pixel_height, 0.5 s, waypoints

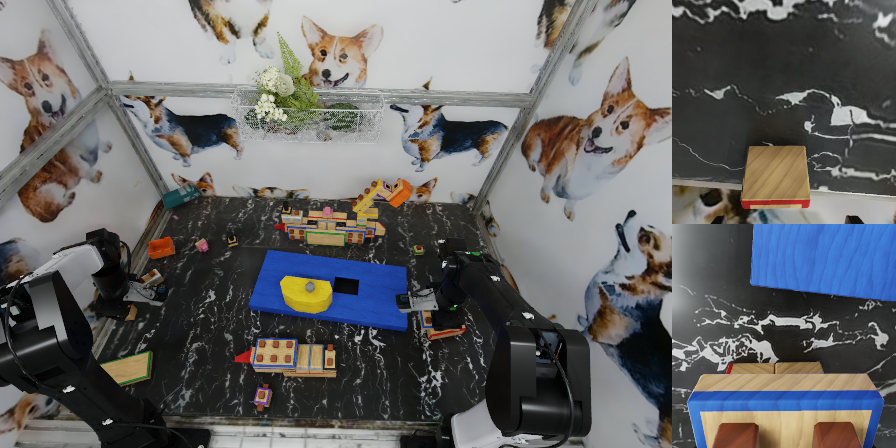R 272 729 325, -1 100 2, 2 -2 100, 63. L -542 752 349, -24 97 -6, 16 -2 -99, 52. Camera 803, 2 76 65, 100 -2 0

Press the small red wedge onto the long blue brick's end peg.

R435320060498499500459 L127310031502500501499
